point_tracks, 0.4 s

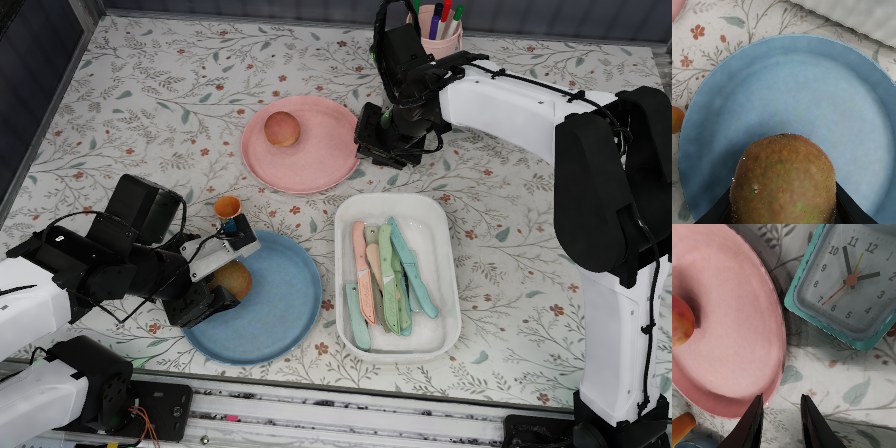R 51 -109 817, -35 23 91, 91 32 26, 29. L -154 85 708, 48 22 85, 45 77 -45, 55. Camera 703, 0 -50 -87
0: (403.6, 124.6, 0.708)
1: (354.4, 149.5, 0.811)
2: (381.9, 160.6, 0.824)
10: (156.0, 273.9, 0.605)
11: (233.6, 309.2, 0.691)
12: (214.3, 264.0, 0.725)

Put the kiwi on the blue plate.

0: (403.0, 117.1, 0.716)
1: (353.4, 139.7, 0.819)
2: (380.2, 153.2, 0.832)
10: (156.4, 277.2, 0.606)
11: (232.7, 311.1, 0.692)
12: (215.7, 270.7, 0.723)
